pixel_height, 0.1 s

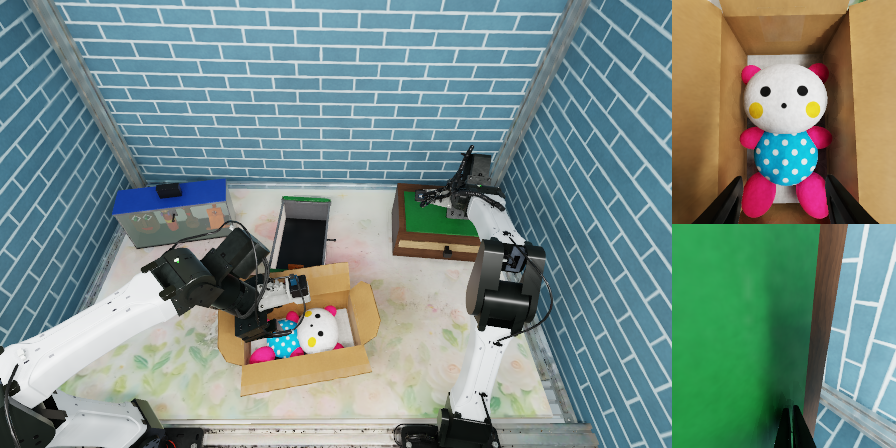R 337 729 702, 7 72 69, 5 -69 72, 0. L -97 671 316, 50 86 9, 18 0 -98, 57. Camera 875, 2 77 64, 100 -2 0

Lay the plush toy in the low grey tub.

R452200144499500500500 L278319201500500500501
